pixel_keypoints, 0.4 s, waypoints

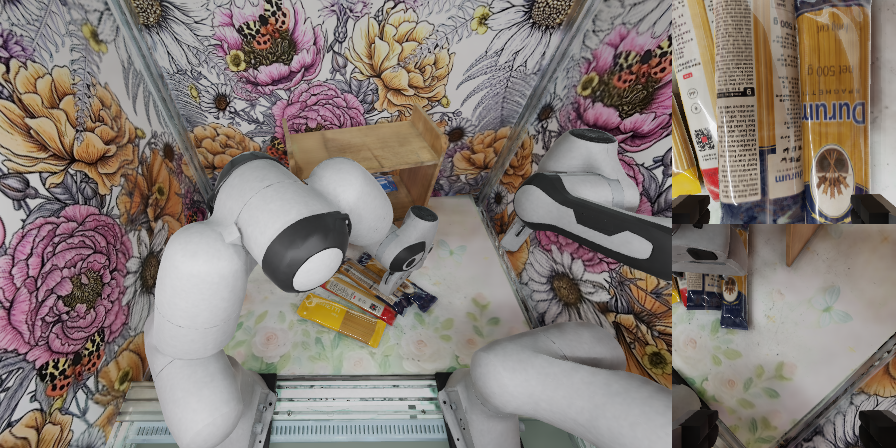R 448 25 716, -1 64 77, 67 -57 48, 78. L 197 179 881, -6 73 68, 69 -47 56, 77. Camera 881, 0 -65 -76

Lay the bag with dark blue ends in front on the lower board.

R703465500670531503683499497 L593563497593580502575614504
